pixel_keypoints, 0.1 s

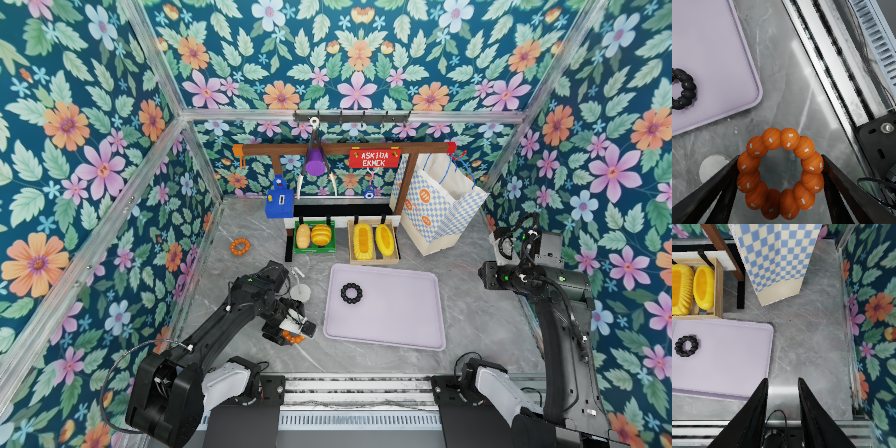R 400 129 730, -1 8 100, 100 1 1, 33. L -117 301 794, 41 65 65, -43 76 -49, 75. Camera 901, 1 -63 -78

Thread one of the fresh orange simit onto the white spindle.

R681580500642573500660573500 L443621459458660497469614484
